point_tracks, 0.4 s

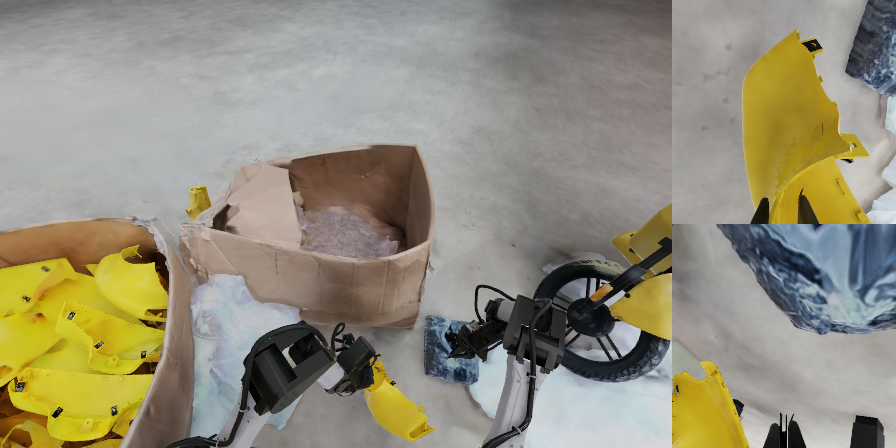R 383 422 1018, -52 65 56, 71 69 -14, 3. L 85 456 921, 43 47 77, 88 -39 -26, 14. Camera 1194, 0 -68 -74
0: (482.6, 337.6, 0.951)
1: (451.1, 351.1, 1.020)
2: (456.6, 356.6, 1.017)
10: (348.7, 375.0, 0.828)
11: (370.3, 377.4, 0.916)
12: (359.7, 380.5, 0.925)

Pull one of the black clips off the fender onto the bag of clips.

0: (478.3, 331.0, 0.989)
1: (454.7, 347.0, 1.066)
2: (459.9, 351.2, 1.060)
10: (348.7, 374.9, 0.828)
11: (368.1, 378.0, 0.918)
12: (362.0, 379.8, 0.923)
